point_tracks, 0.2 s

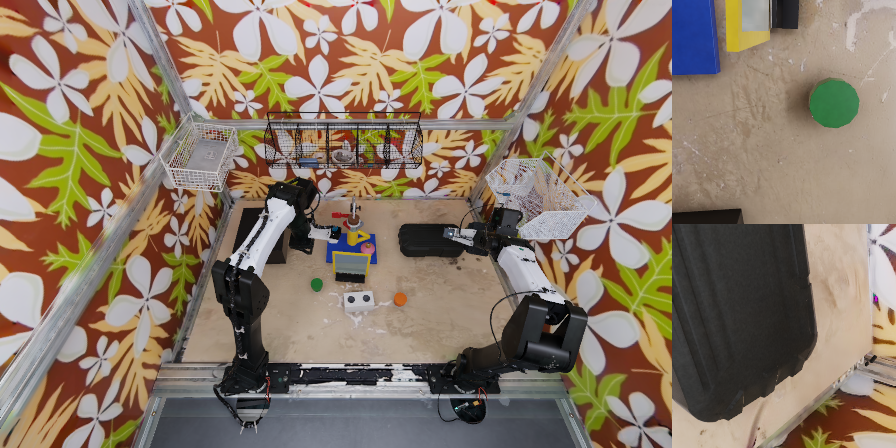R 452 39 894, 1 -9 100, 18 -98 -9, 40. L -84 76 827, 18 61 77, -8 79 -61, 32. Camera 896, -1 -63 -78
0: (487.1, 240.8, 0.774)
1: (465.4, 243.9, 0.896)
2: (469.2, 226.9, 0.891)
10: (298.8, 224.9, 0.734)
11: (308.4, 254.8, 0.811)
12: (310.7, 241.0, 0.842)

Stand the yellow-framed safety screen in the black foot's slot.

0: (487.0, 240.8, 0.774)
1: (465.3, 243.9, 0.896)
2: (469.2, 226.8, 0.891)
10: (292.8, 227.1, 0.733)
11: (302.7, 257.7, 0.807)
12: (305.5, 243.9, 0.840)
